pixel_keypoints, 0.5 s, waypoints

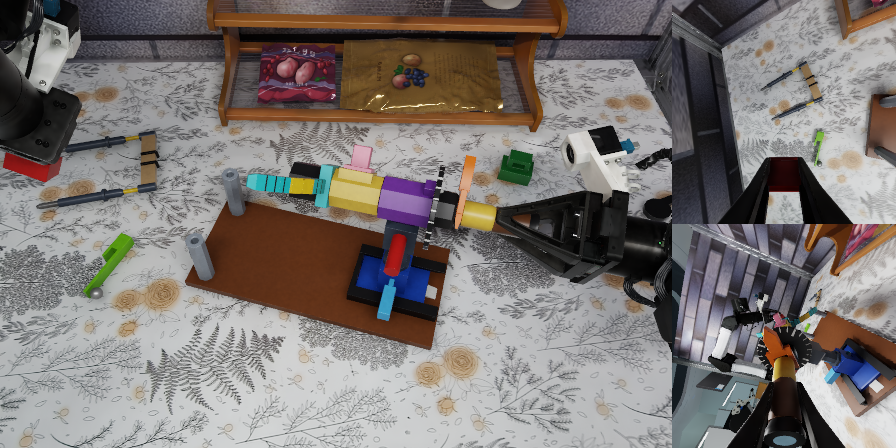R 168 -1 520, -96 -21 17, 10 31 95, 24. L -307 -91 555, -23 12 97, 92 34 18, 30. Camera 590, 1 -59 -81

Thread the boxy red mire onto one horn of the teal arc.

R803538500674493522670503479 L152313398243373419228352437
